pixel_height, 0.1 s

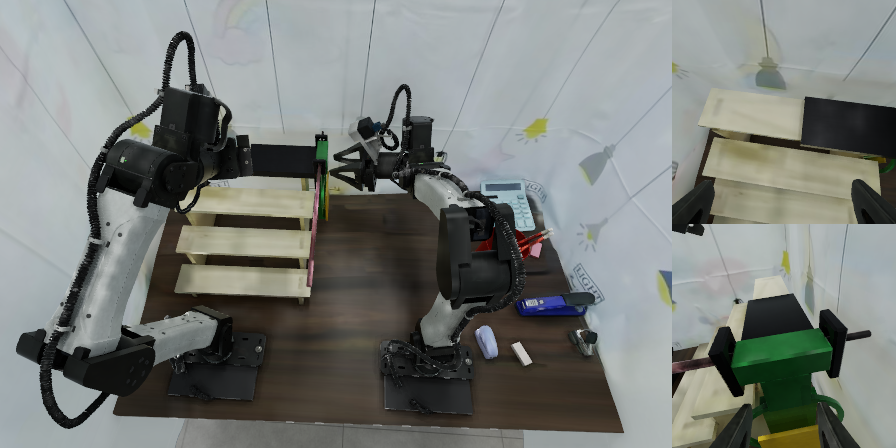R 1 623 526, -97 17 17, 19 11 98, 45. L -217 504 450, -7 68 73, 100 0 9, 93. Camera 855, 0 86 51, 100 0 0

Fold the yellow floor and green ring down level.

R345170221477526497500 L222163343494507500501
